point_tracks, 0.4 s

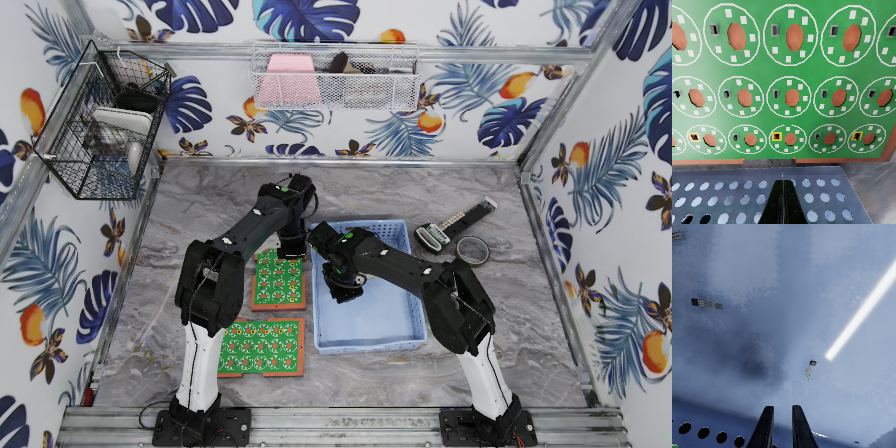R 5 171 1016, -12 53 84, 40 80 -44, 14. L -102 76 1037, 5 52 85, -5 -85 52, 2. Camera 981, 2 -55 -84
0: (344.8, 271.9, 0.914)
1: (335.5, 286.5, 1.023)
2: (340.9, 298.3, 1.008)
10: (288.9, 229.8, 0.934)
11: (296.0, 249.9, 1.042)
12: (296.0, 257.5, 1.031)

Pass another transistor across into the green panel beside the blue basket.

0: (346.7, 277.6, 0.918)
1: (341.2, 293.2, 1.026)
2: (346.8, 304.7, 1.010)
10: (288.2, 232.2, 0.943)
11: (292.5, 253.8, 1.048)
12: (292.5, 260.6, 1.037)
